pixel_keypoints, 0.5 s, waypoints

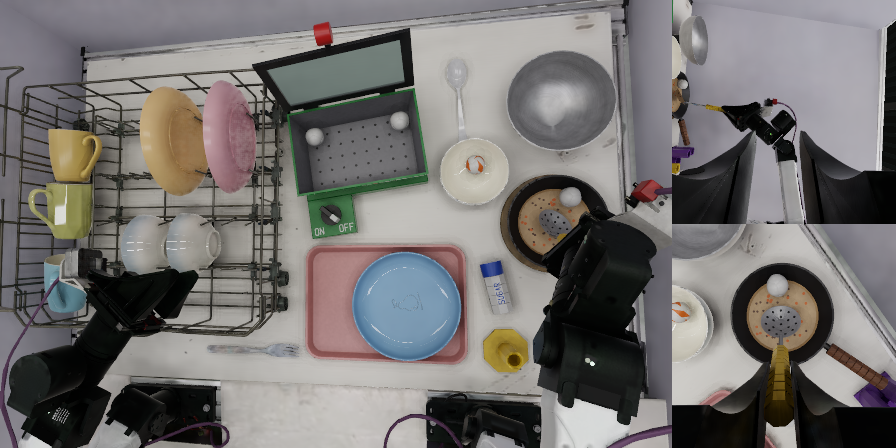R 337 21 619, 51 -52 69, 80 58 -16, 16. L -210 68 585, 58 -81 -7, -31 -15 -94, 33. Camera 876, -19 -8 -98

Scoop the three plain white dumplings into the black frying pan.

R727616484735528483748540487 L291685500327576500353578500
